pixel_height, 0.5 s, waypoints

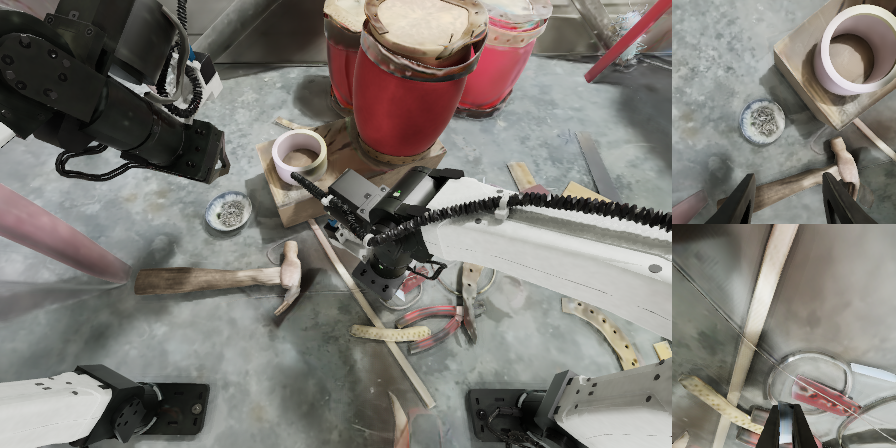R 76 499 147, 1 100 0, 61 -1 79, 9. L -187 336 269, 11 92 39, 96 1 -28, 48. Camera 562, -1 89 45, 100 1 0

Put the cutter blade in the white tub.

R463211109542533535493 L208163225500500500501
